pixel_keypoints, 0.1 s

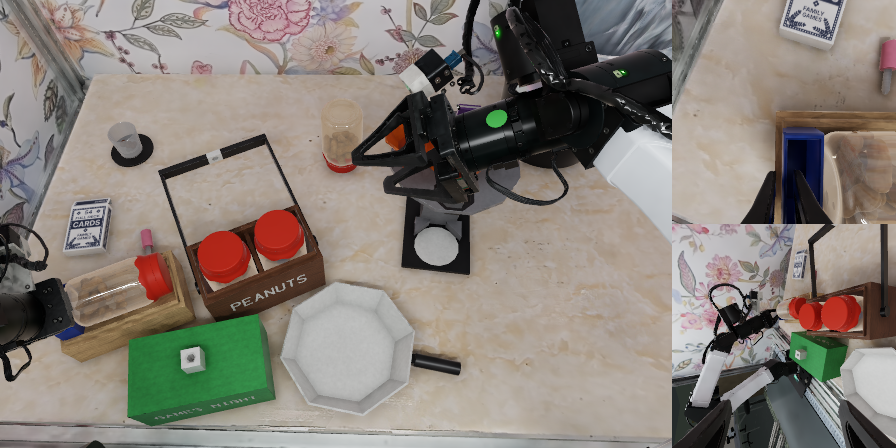R 48 -56 500, -88 24 41, 47 31 83, 80. L -394 124 660, -15 13 98, 92 -34 18, 15. Camera 710, -2 -51 -86

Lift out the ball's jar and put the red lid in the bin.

R629379523503426563548443544 L153636427216619441192632441
